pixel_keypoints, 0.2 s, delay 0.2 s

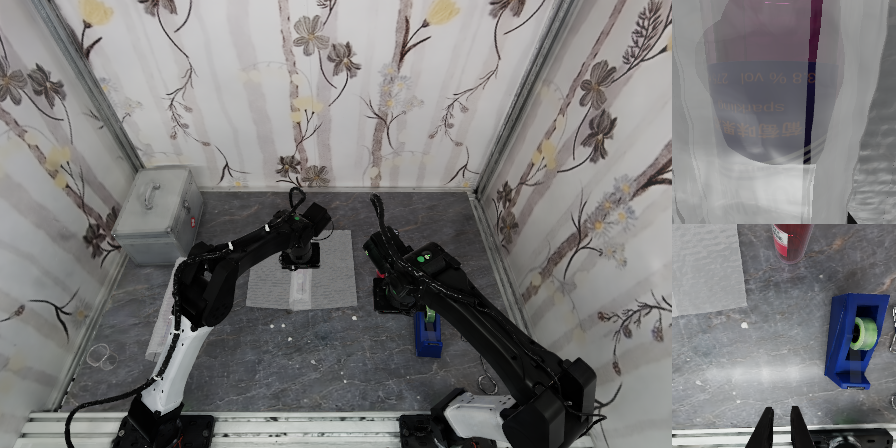R 124 175 759, 0 42 91, 100 2 -1, 14. L -98 119 1010, -3 45 89, 100 -2 4, 57. Camera 883, 1 -63 -77

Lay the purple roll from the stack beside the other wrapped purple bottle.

R566598500549618500562619500 L455518438471541446449543448
